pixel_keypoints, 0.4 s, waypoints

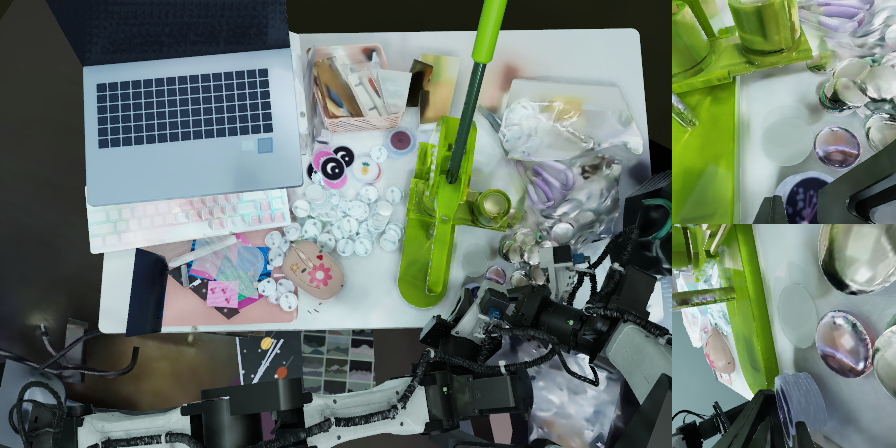R 236 116 914, -74 -23 64, 49 46 74, 15. L 198 110 924, 23 -72 66, 93 37 8, 0. Camera 954, 0 -25 -97

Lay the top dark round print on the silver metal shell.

R733653499654606501659618497 L624708498637612500625606501
